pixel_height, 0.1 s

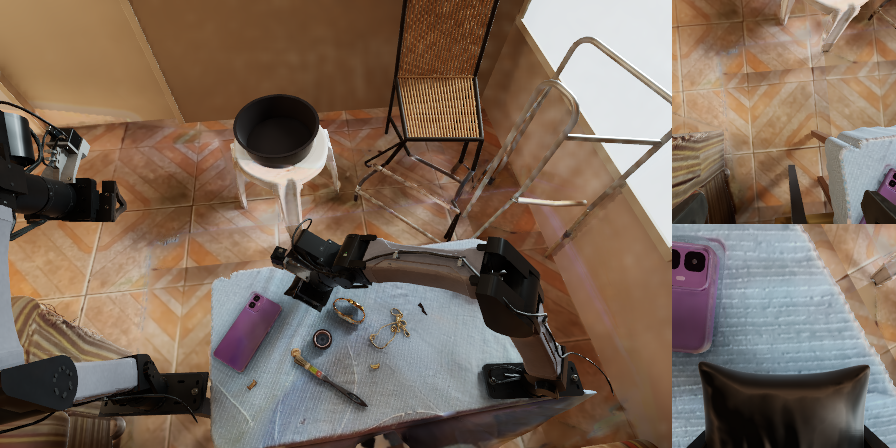R -58 799 312, -38 91 16, 38 -1 92, 71. L -428 551 365, -1 89 46, 100 0 3, 92. Camera 851, 0 86 51, 100 -1 0

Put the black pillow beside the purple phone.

R309288038499499499496 L094206300
